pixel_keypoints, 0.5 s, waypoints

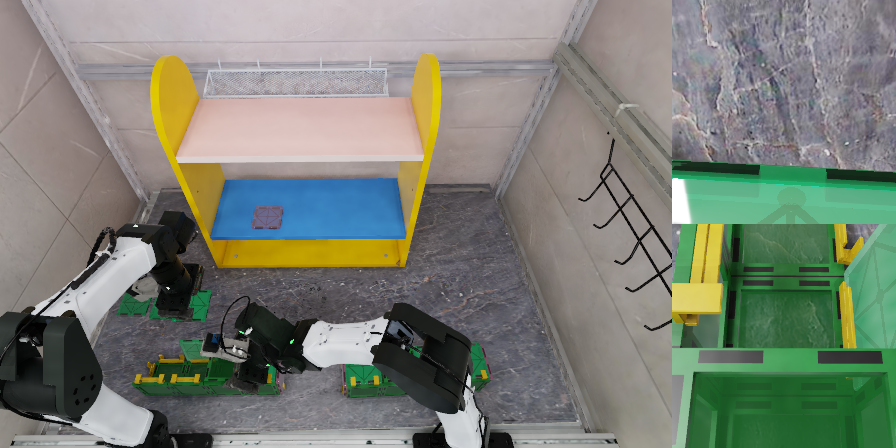R -224 305 803, -73 44 52, 0 -77 64, 81. L -324 179 837, 1 62 78, 2 -78 62, 70. Camera 888, -1 -64 -77

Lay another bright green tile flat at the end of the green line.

R432689500393743506400681495 L351564654370583629362624643
